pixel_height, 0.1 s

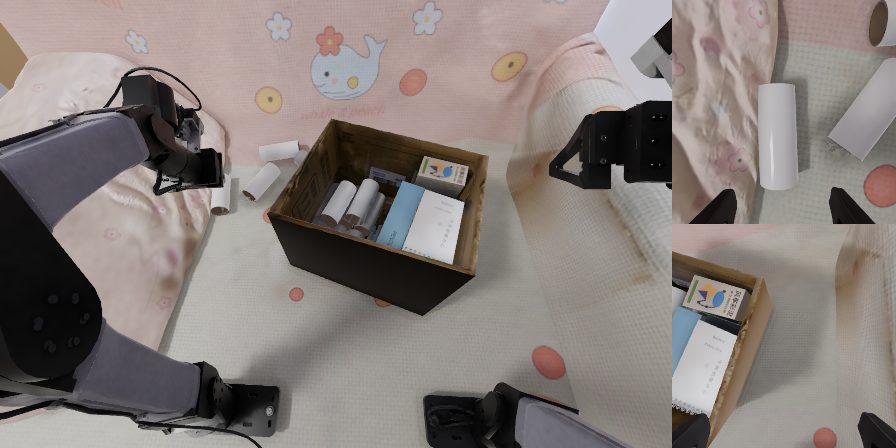R 295 238 206, 2 87 49, 100 0 -5, 92. L -278 453 368, -6 90 43, 99 1 11, 57. Camera 565, -1 87 49, 100 1 0

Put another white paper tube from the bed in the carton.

R603167327 L212184089500502499501
